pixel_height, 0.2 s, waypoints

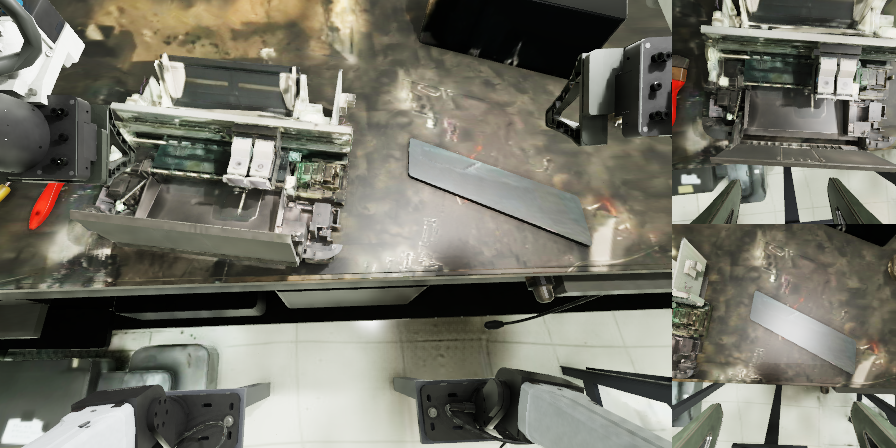R 255 253 218, -3 88 47, 100 0 7, 92. L -246 302 202, 4 91 41, 100 -3 -4, 63. Camera 568, 1 92 38, 100 -1 0

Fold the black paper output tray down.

L157178213494503502472
